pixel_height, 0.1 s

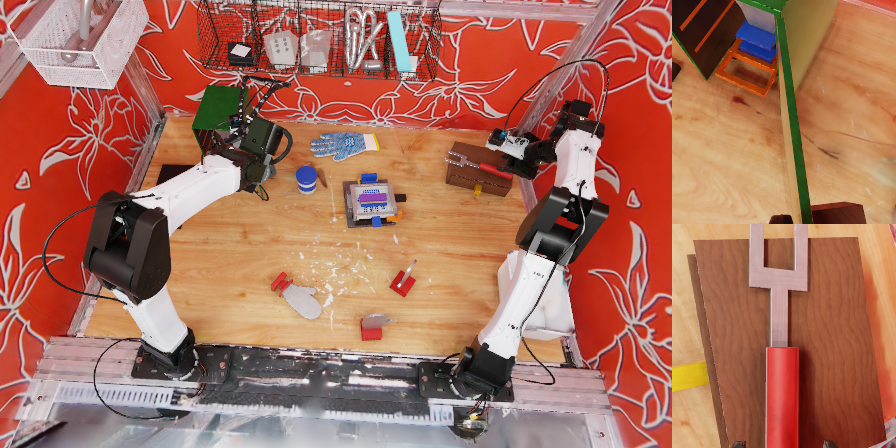R 465 741 628, -29 85 45, 39 -32 86, 34. L -197 702 575, -28 70 66, 92 1 38, 0. Camera 857, 2 86 50, 100 -2 0

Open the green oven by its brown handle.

R499164101499500502499 L247167158499500500500
